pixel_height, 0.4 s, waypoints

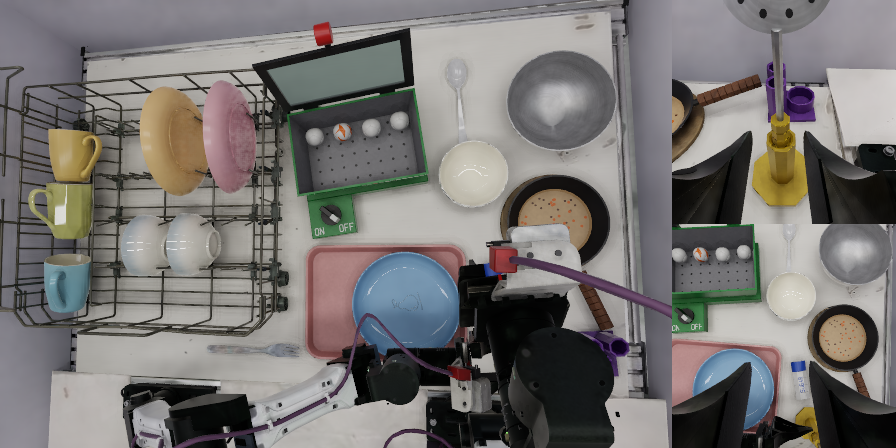R 79 517 -5, -8 58 81, 100 0 9, 46. L 137 754 -157, 100 -3 6, 6 1 -100, 40. Camera 876, -19 98 8, 98 19 0

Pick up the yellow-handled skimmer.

R497265359500500500500 L529359111499498504501
